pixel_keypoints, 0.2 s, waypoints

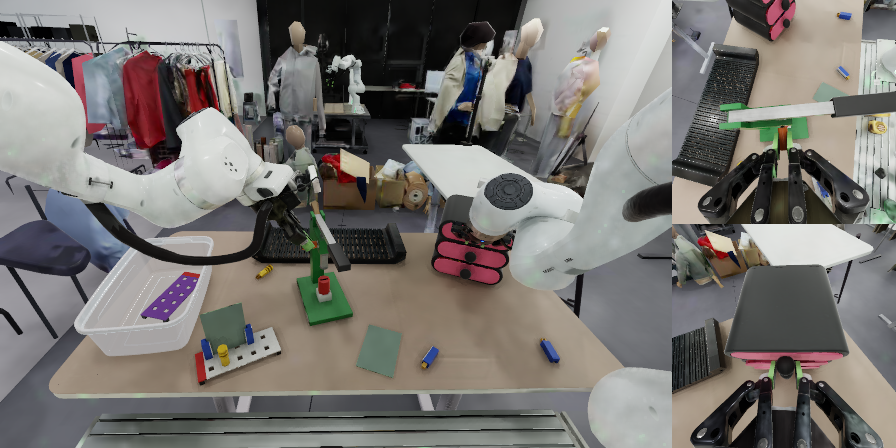R 377 46 818, 27 29 92, 92 22 -33, 30. L -68 44 705, 51 65 56, 30 48 -83, 16. Camera 589, 2 -86 -50

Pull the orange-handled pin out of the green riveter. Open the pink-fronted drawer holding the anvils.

R646512477634529474642532486 L431477492464532502463526484
